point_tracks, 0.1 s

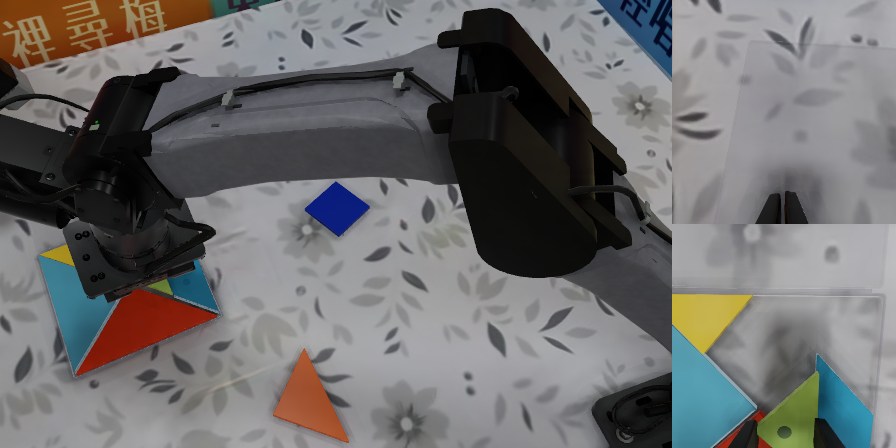R -184 41 656, -20 31 93, 89 -34 30, 33. L -328 -67 745, 65 6 76, 50 72 -48, 4. Camera 608, 1 -54 -84
0: (133.0, 228.7, 0.544)
1: (115.3, 277.0, 0.648)
2: (169.3, 257.2, 0.664)
10: (-92.5, 145.5, 0.654)
11: (35.0, 169.8, 0.739)
12: (28.6, 154.4, 0.751)

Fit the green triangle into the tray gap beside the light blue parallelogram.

0: (131.8, 231.7, 0.550)
1: (118.1, 278.9, 0.654)
2: (167.0, 260.8, 0.668)
10: (-90.7, 148.0, 0.656)
11: (35.9, 173.5, 0.742)
12: (29.5, 158.1, 0.754)
